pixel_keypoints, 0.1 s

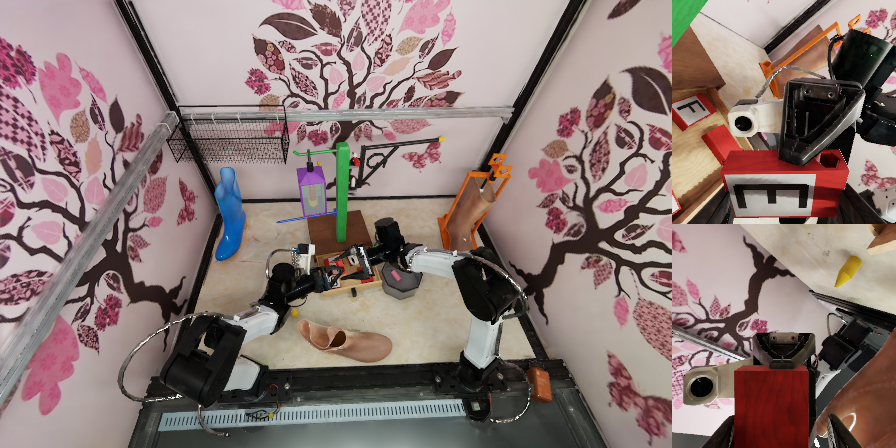R 15 137 833, -94 34 -4, 34 94 -2, 54. L -2 143 832, 83 -31 46, 43 -17 -89, 65. Camera 911, 0 -64 -77

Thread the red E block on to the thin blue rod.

R549546503510553502517583501 L465594501503571525497571481
